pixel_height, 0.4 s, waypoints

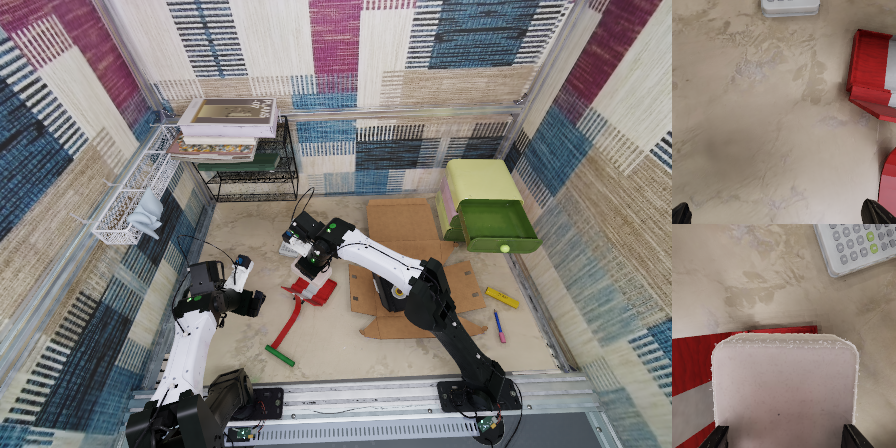R -99 759 448, -32 92 21, 57 1 82, 59. L -277 768 363, 18 82 54, 95 -1 -31, 94. Camera 883, -2 78 63, 100 3 0

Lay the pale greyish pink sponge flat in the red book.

R313273083493489492494 L248294115500500500501
